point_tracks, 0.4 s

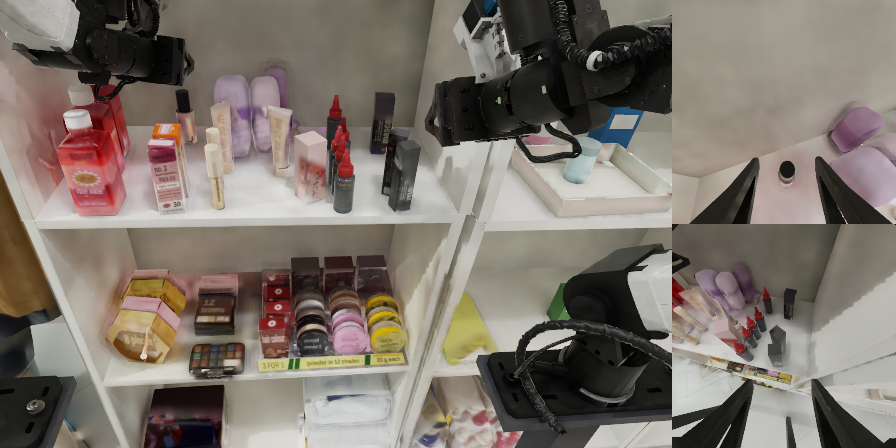R 145 -127 579, -28 -4 96, 95 -14 27, 60. L -266 -263 768, 20 -24 95, 97 17 -16, 57. Camera 420, 5 -79 -61
0: (518.8, 100.1, 0.464)
1: (425.2, 123.2, 0.568)
2: (483.2, 117.7, 0.590)
10: (126.4, 54.5, 0.653)
11: (193.9, 65.1, 0.762)
12: (150.6, 59.4, 0.774)

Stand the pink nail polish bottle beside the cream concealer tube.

0: (518.8, 100.0, 0.464)
1: (425.3, 123.3, 0.568)
2: (483.1, 117.8, 0.590)
10: (137.4, 64.1, 0.677)
11: (200.4, 81.0, 0.788)
12: (159.0, 75.1, 0.800)
